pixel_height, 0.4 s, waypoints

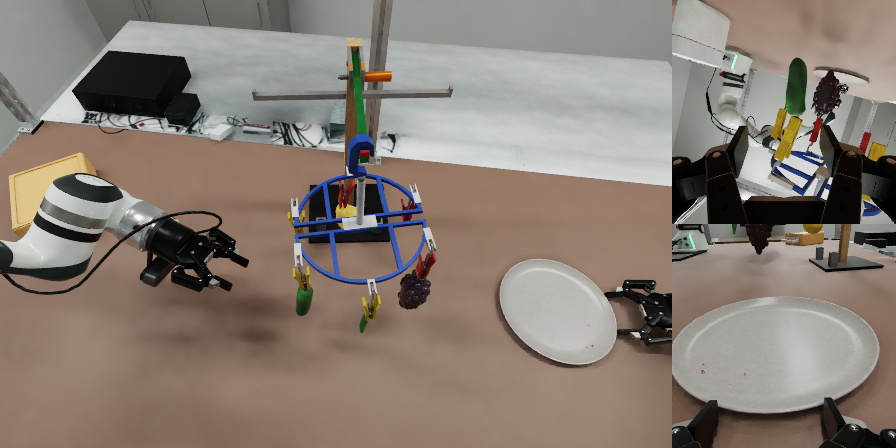R 643 828 316, -91 41 9, 11 2 99, 88. L -196 638 324, 89 27 -37, 30 27 91, 63. Camera 839, 0 82 57, 100 0 0

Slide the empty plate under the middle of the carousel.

R573312012502498498500 L237274201500500500501
